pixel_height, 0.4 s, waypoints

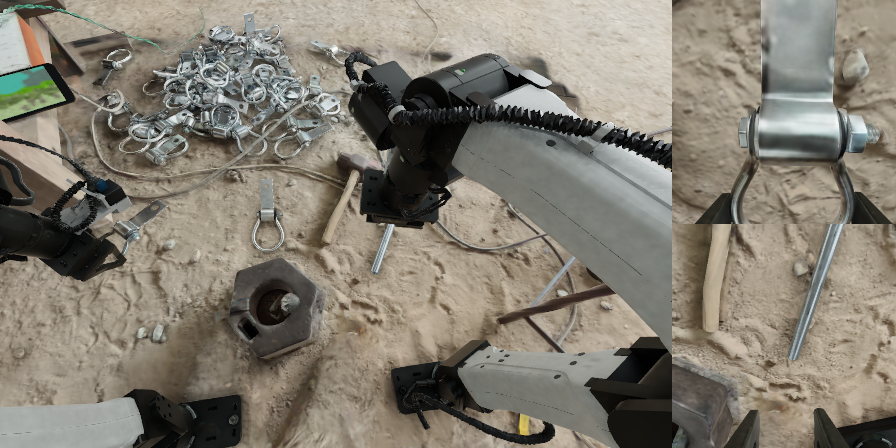R 107 385 213, 3 99 12, 99 -1 -12, 32. L -388 484 185, 7 98 21, 85 5 -52, 67. Camera 570, 5 89 46, 100 -6 0

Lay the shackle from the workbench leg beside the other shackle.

R387219184500500500501 L182234095503437488485
